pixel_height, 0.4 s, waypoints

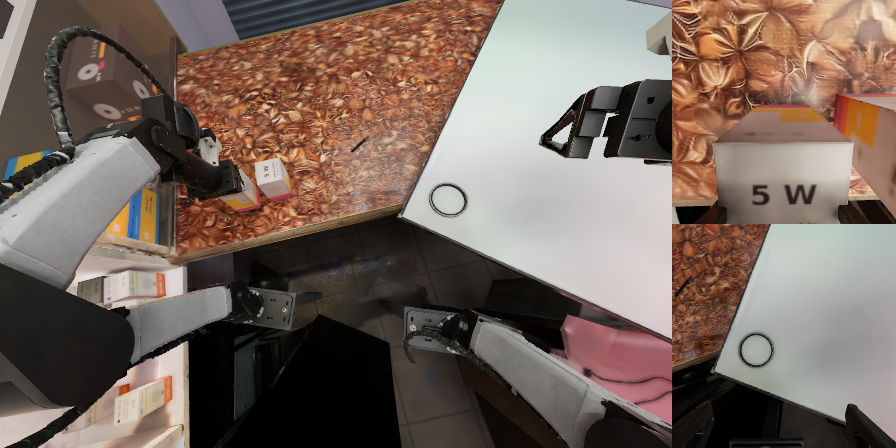R 301 253 178, 6 89 46, 99 0 -14, 93. L -291 468 237, -2 98 20, 98 -2 20, 55. Camera 567, -7 95 29, 100 7 0

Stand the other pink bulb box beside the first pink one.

R591141315 L228184106505499504498
